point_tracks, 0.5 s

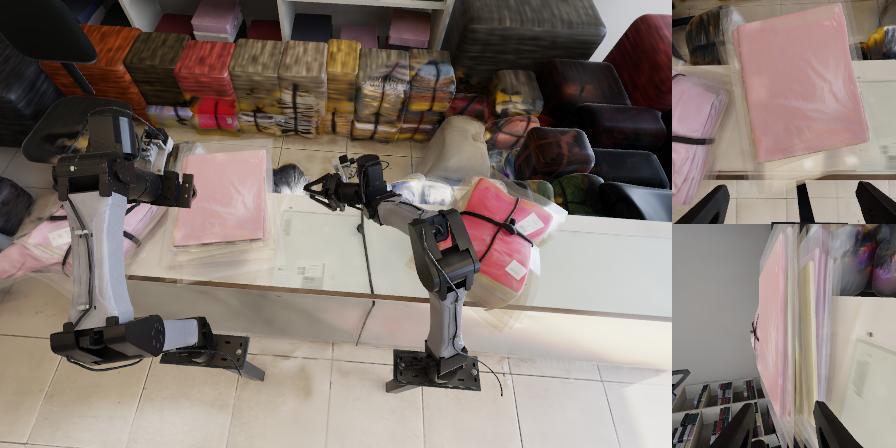R -67 -88 944, -93 -8 36, 29 42 86, 45. L -352 -70 739, 1 1 100, 100 7 -1, 92. Camera 937, 1 -48 -88
0: (353.1, 193.7, 0.901)
1: (307.1, 185.7, 0.916)
2: (315.5, 197.5, 0.972)
10: (138.6, 184.6, 0.619)
11: (197.2, 193.3, 0.738)
12: (145.3, 189.5, 0.739)

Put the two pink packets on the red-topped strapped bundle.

0: (328.2, 198.4, 0.981)
1: (284.7, 190.3, 0.957)
2: (287.6, 202.5, 1.012)
